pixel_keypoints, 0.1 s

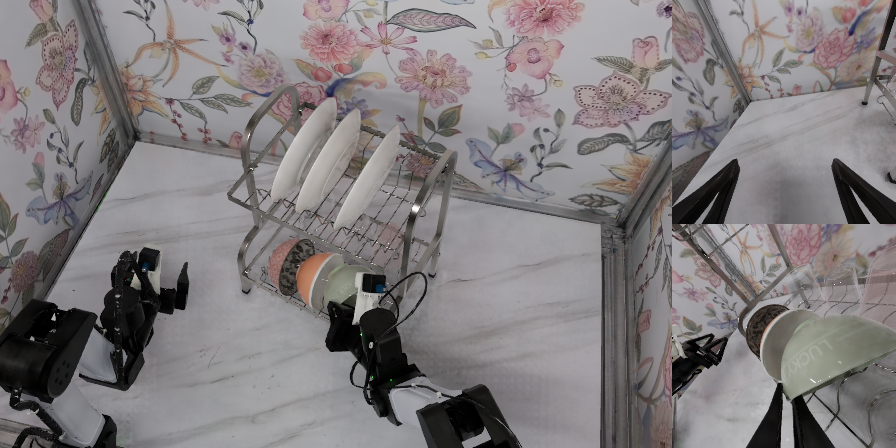R -1 151 1229, -46 -46 76, 83 8 55, 9. L -338 76 1302, 11 -69 71, 97 22 7, 94. Camera 1204, 0 -59 -80

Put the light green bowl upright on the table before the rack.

R532674487493612485501612482 L306632500
